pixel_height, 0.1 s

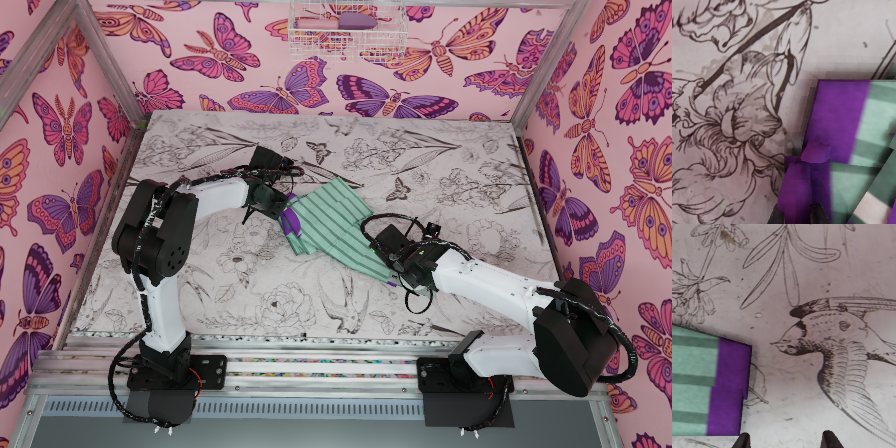R 197 857 386, 20 90 40, 91 -2 -41, 31. L -146 897 604, 11 89 44, 86 14 -49, 11. Camera 926, 2 86 52, 100 -2 0

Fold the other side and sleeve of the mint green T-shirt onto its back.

R414275072498500504501 L273204028500500500489
